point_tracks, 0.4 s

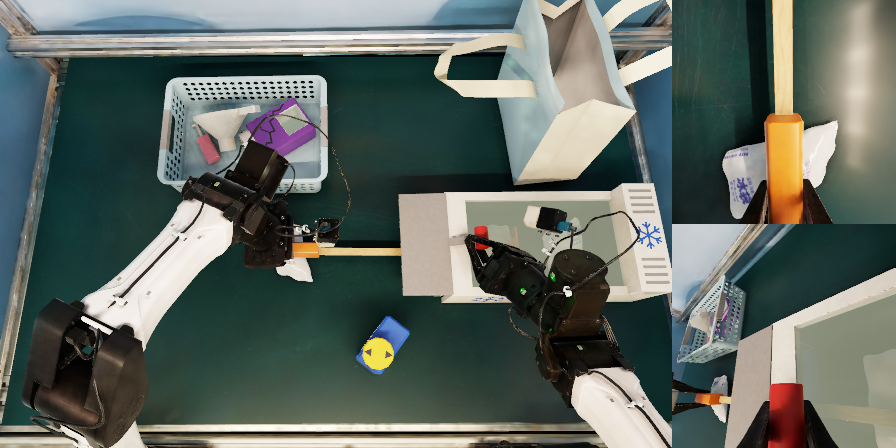R 226 32 768, -44 -56 70, 76 19 63, 20. L -83 41 825, 31 30 90, -1 95 -32, 22. Camera 853, -1 -29 -96
0: (532.4, 293.8, 0.684)
1: (470.4, 242.0, 0.756)
2: (484.7, 246.0, 0.781)
10: (255.3, 226.9, 0.717)
11: (286.8, 259.7, 0.818)
12: (287.9, 236.1, 0.832)

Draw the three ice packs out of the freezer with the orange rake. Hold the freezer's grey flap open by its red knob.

0: (537.5, 292.4, 0.682)
1: (480.5, 238.9, 0.758)
2: (487.3, 241.3, 0.771)
10: (206.1, 228.9, 0.708)
11: (242.0, 256.1, 0.814)
12: (243.0, 244.8, 0.820)
